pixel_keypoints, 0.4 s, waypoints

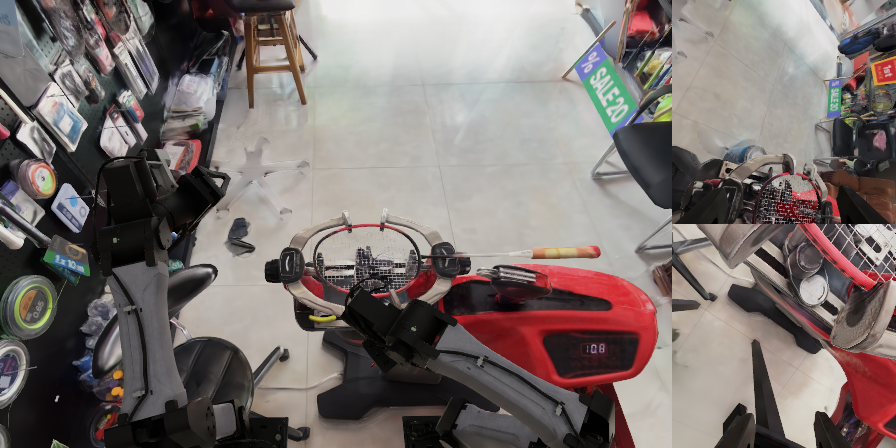R 108 227 789, 4 25 97, 77 -62 13, 38. L -228 -63 743, 33 -39 86, 67 -55 -50, 69. Camera 1902, -2 -55 -83

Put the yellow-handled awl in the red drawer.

R499679515495684518507639515 L334484500392427498366471502
